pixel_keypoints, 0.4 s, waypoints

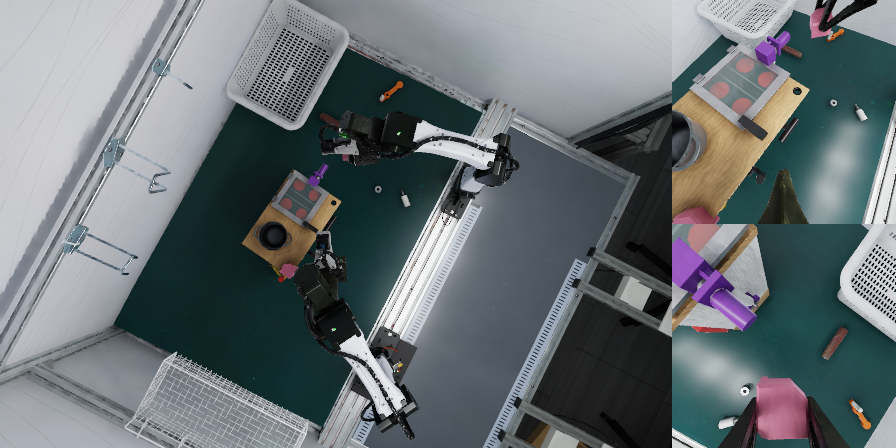R 38 -195 1160, -38 5 92, -10 -99 1, 38. L -25 63 1106, -2 -67 74, 100 -2 0, 0. Camera 1378, 0 -4 -100

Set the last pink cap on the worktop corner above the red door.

R523408489509444485504436485 L491590500494536500487537500
